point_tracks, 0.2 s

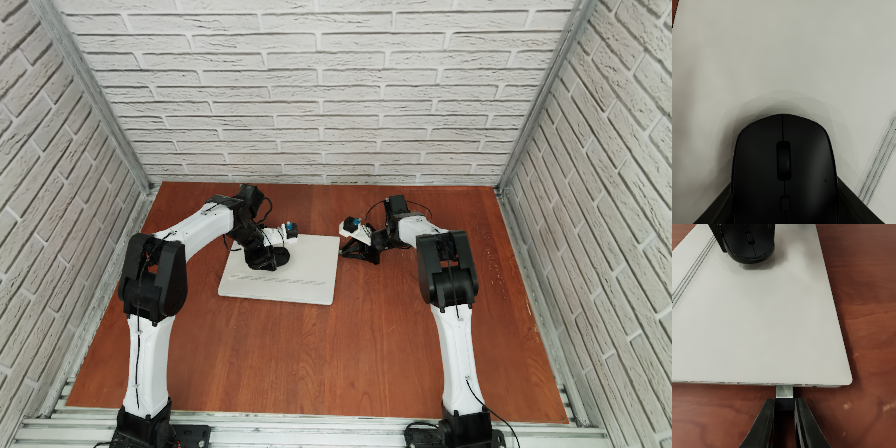R 30 77 1075, -83 30 47, 7 -78 62, 13. L -179 94 1041, 32 53 79, 24 76 -61, 58. Camera 900, -2 -63 -78
0: (384.7, 239.6, 1.019)
1: (346.4, 256.3, 1.065)
2: (347.0, 246.6, 1.085)
10: (248.4, 236.3, 0.946)
11: (272.6, 270.1, 1.017)
12: (268.6, 247.0, 1.064)

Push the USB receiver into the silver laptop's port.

0: (381.6, 240.2, 1.009)
1: (343.1, 254.6, 1.059)
2: (343.5, 248.6, 1.071)
10: (248.4, 239.1, 0.955)
11: (271.9, 271.6, 1.027)
12: (268.8, 252.0, 1.069)
